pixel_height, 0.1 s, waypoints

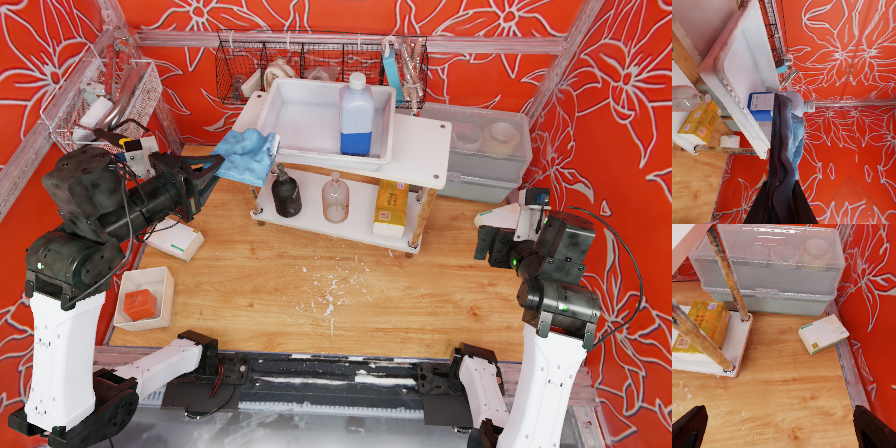R 328 594 366, 11 57 82, 99 0 -13, 94. L -195 433 398, 60 19 78, 19 -98 10, 13. Camera 932, 0 84 55, 100 0 0

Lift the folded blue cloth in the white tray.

R507233338500499501499 L228132516508502496487
